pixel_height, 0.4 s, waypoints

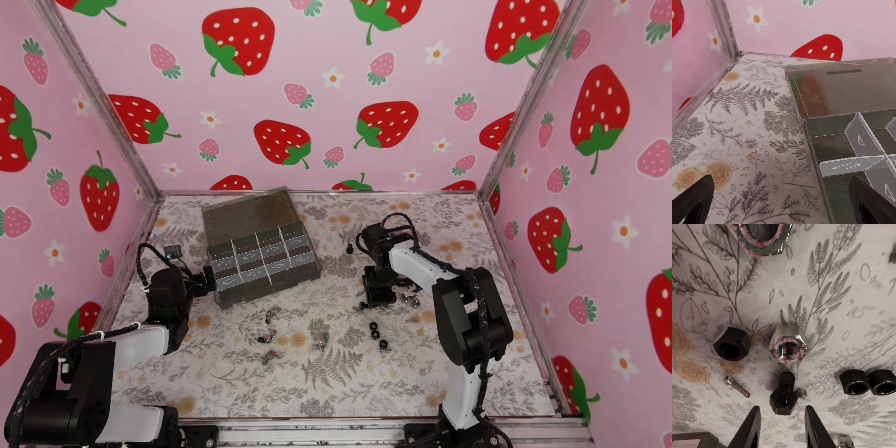R 95 847 428, -18 98 -1, 13 2 -99, 33. L -389 787 486, -21 39 90, 98 2 22, 95. Camera 892, 0 78 63, 100 0 0

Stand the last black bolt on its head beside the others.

R371305021497497499499 L189269106
